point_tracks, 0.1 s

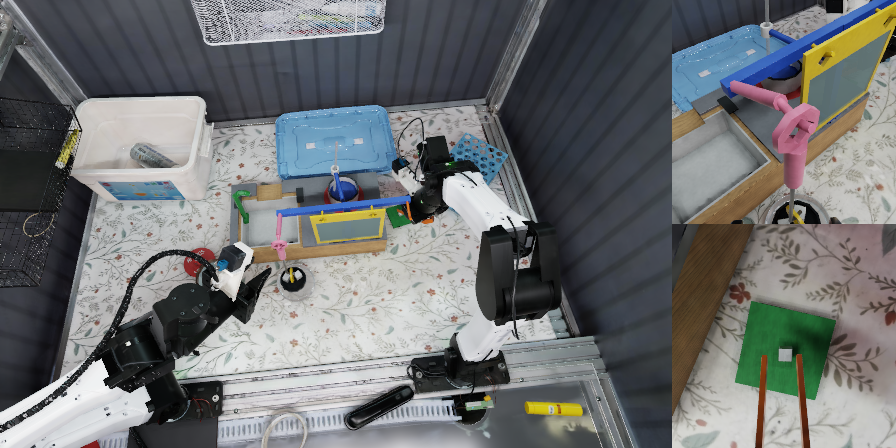R 185 -31 963, -13 22 97, 86 -46 23, 30. L -145 82 742, 53 -52 67, 82 51 -25, 36. Camera 923, -2 -46 -89
0: (431.1, 196.8, 0.847)
1: (404.4, 216.1, 0.957)
2: (421.4, 206.6, 0.969)
10: (209.9, 311.0, 0.661)
11: (269.6, 276.3, 0.735)
12: (246.4, 260.1, 0.749)

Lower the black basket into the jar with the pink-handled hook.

10: (211.5, 315.2, 0.664)
11: (271.0, 280.5, 0.737)
12: (248.0, 264.2, 0.752)
